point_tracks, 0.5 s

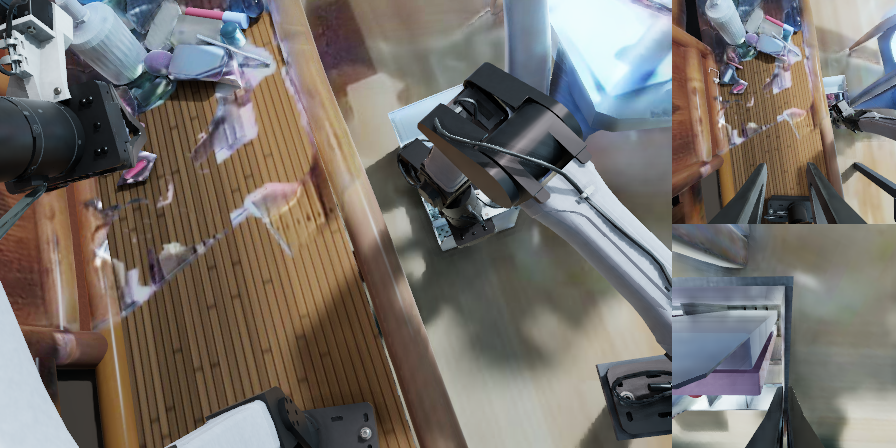R 243 4 992, 38 27 88, 28 88 -39, 3. L -201 -77 512, 17 -15 97, 95 -23 -20, 38. Camera 1058, -25 -32 -91
0: (460.9, 206.1, 0.886)
1: (471.2, 220.6, 0.997)
2: (476.1, 232.3, 0.987)
10: (21.5, 139.7, 0.395)
11: (144.0, 130.7, 0.506)
12: (88.1, 147.3, 0.518)

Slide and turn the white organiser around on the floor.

0: (474.4, 227.6, 0.871)
1: (483.7, 240.7, 0.980)
2: (488.4, 250.8, 0.972)
10: (21.5, 139.7, 0.395)
11: (143.9, 130.8, 0.506)
12: (88.3, 147.2, 0.518)
